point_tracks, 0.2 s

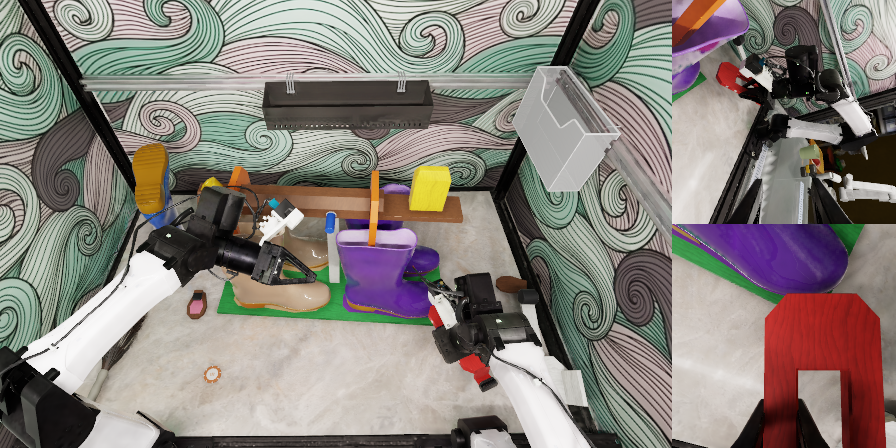R 237 240 801, -4 32 95, 93 -35 16, 21. L -48 91 657, 94 32 9, 15 -16 -98, 35. Camera 888, -1 -64 -77
0: (470.7, 336.1, 0.687)
1: (440.8, 342.6, 0.798)
2: (457.9, 335.0, 0.804)
10: (240.2, 255.3, 0.646)
11: (309.1, 276.6, 0.630)
12: (306.5, 277.4, 0.684)

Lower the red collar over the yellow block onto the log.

0: (466.9, 334.3, 0.678)
1: (438.8, 339.3, 0.789)
2: (446.3, 334.0, 0.793)
10: (240.4, 261.8, 0.652)
11: (307.9, 284.6, 0.633)
12: (306.8, 282.9, 0.687)
